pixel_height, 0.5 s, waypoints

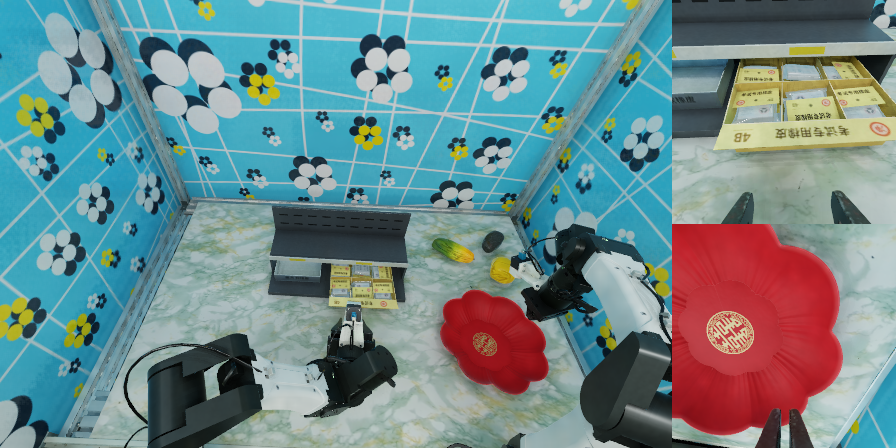R 467 661 332, 3 100 3, 96 -4 26, 5. L 59 719 332, 8 39 92, 100 -2 -8, 46. Camera 797, 2 74 67, 100 -3 0

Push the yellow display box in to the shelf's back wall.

R566330110497532491499 L360320044501496504499
